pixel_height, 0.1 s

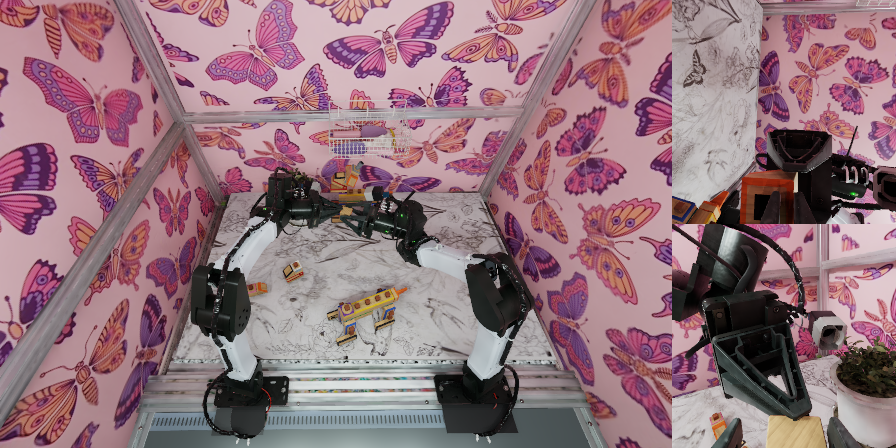R 22 626 536, -94 -8 32, 31 13 94, 49. L -4 627 549, 94 25 23, 23 -97 9, 8. Camera 908, -1 79 62, 100 2 0

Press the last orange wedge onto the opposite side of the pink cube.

R346213278498501499501 L338209282500500500492
